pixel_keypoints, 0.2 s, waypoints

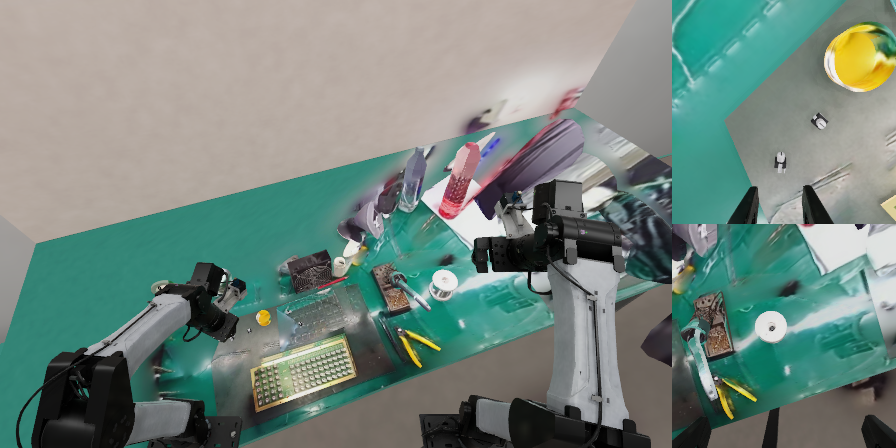R 338 70 663, 2 20 98, 100 -2 -1, 95. L -287 281 846, 9 54 84, 90 31 -30, 30. Camera 876, -2 -65 -76

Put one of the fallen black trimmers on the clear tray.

R695540500 L372637496398661500385650496
